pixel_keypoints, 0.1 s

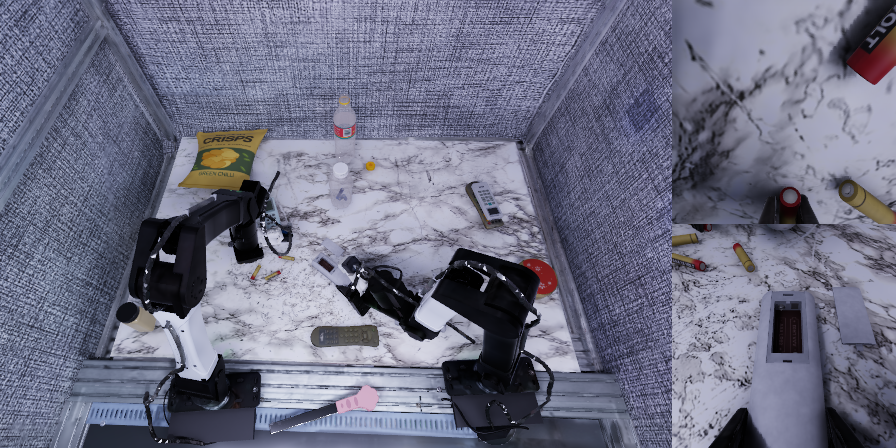R 28 148 920, -65 -22 73, 65 -66 38, 44. L -234 91 959, -13 55 83, 34 81 -49, 9. Camera 882, -3 -51 -86

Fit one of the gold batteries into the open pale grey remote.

R545611500506594505515577495 L411506466416547473413539467
